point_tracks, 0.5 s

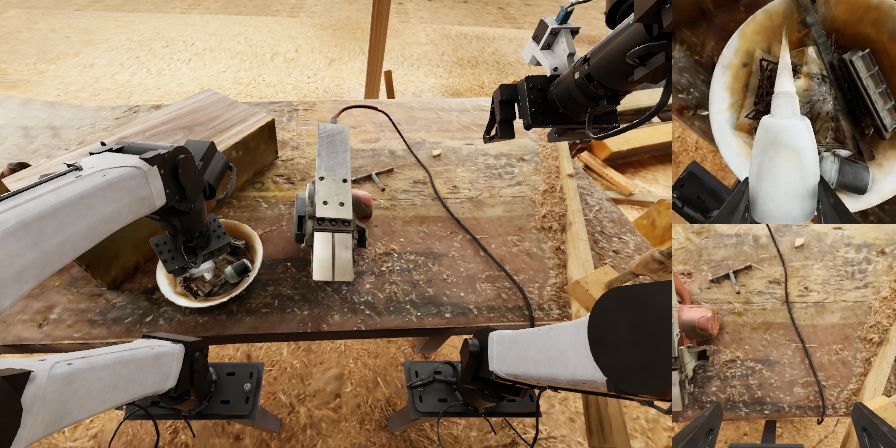R 272 -130 418, -1 16 99, 100 -1 1, 95. L -250 72 522, -26 54 80, 74 -42 52, 45. Camera 561, 1 -63 -78
0: (596.4, 81.4, 0.300)
1: (483.1, 135.4, 0.418)
2: (561.1, 135.0, 0.419)
10: (189.0, 228.5, 0.426)
11: (216.2, 255.1, 0.539)
12: (180.9, 272.5, 0.505)

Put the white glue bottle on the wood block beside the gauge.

0: (596.4, 81.3, 0.300)
1: (483.1, 135.3, 0.418)
2: (561.0, 135.0, 0.419)
10: (188.1, 223.9, 0.420)
11: (202.5, 256.1, 0.522)
12: (191.5, 261.5, 0.511)
